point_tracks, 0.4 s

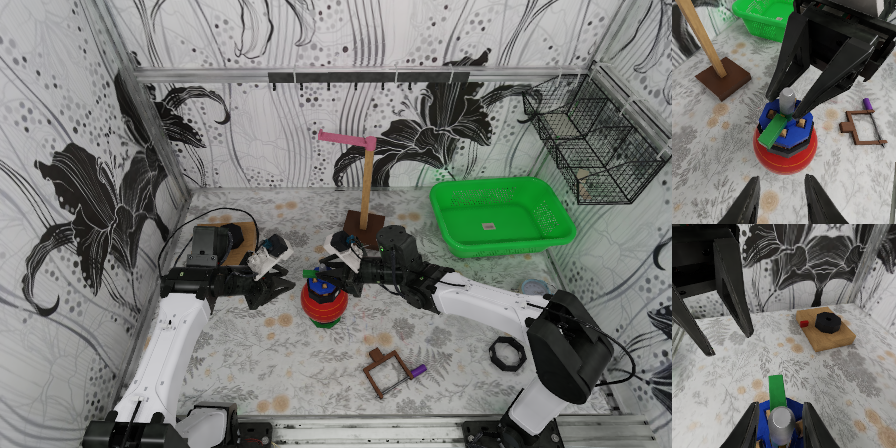R -26 99 817, -92 2 39, 25 -75 61, 33. L -108 117 785, 73 8 68, 45 69 -57, 31. Camera 919, 0 -63 -78
0: (376.9, 270.7, 0.770)
1: (321.1, 279.2, 0.800)
2: (327.5, 259.3, 0.833)
10: (233.1, 280.4, 0.703)
11: (289.7, 288.8, 0.770)
12: (280.7, 270.0, 0.799)

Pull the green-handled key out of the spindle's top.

0: (376.8, 270.3, 0.770)
1: (321.4, 277.6, 0.802)
2: (327.3, 259.6, 0.832)
10: (233.1, 280.5, 0.703)
11: (289.6, 288.6, 0.770)
12: (280.8, 270.3, 0.799)
